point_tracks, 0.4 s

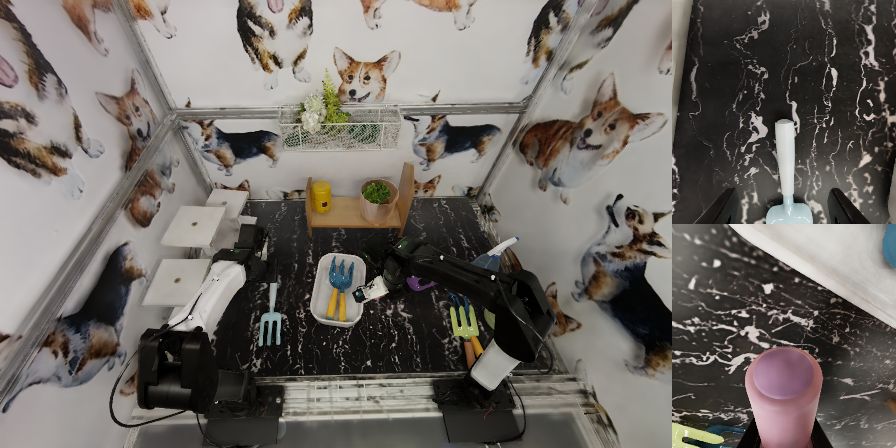R 163 198 823, 8 50 86, -35 -79 50, 22. L -219 152 839, 0 28 96, 100 -2 1, 56. Camera 872, 0 -64 -76
0: (394.4, 276.4, 0.719)
1: (393.6, 296.2, 0.812)
2: (387.3, 283.5, 0.833)
10: (253.5, 268.5, 0.724)
11: (277.0, 273.3, 0.839)
12: (252.2, 273.8, 0.839)

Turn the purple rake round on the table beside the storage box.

0: (394.5, 276.1, 0.720)
1: (388.7, 292.4, 0.819)
2: (391.9, 286.8, 0.827)
10: (253.5, 268.5, 0.724)
11: (277.0, 273.2, 0.839)
12: (252.4, 273.8, 0.839)
